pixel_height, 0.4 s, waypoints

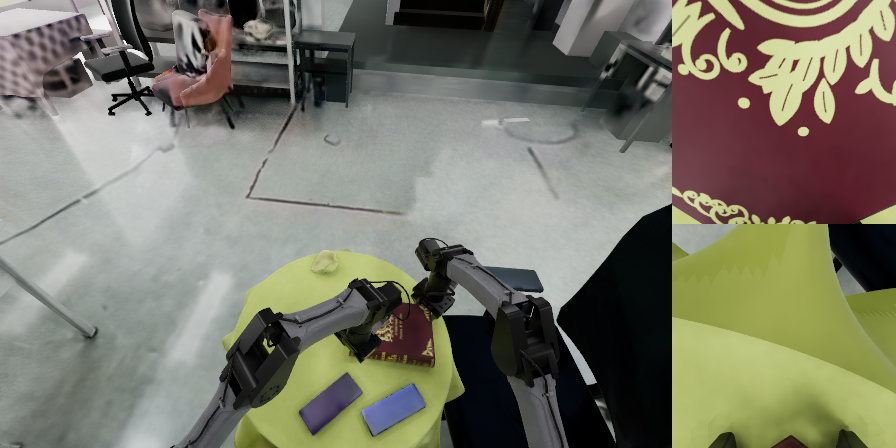R 291 837 476, 1 100 -2, 65 -2 -76, 50. L 66 811 347, -5 100 0, 67 4 -74, 51. Camera 850, 2 71 71, 100 -2 0

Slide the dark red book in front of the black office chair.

R438296068510496503499 L353355069500501491499
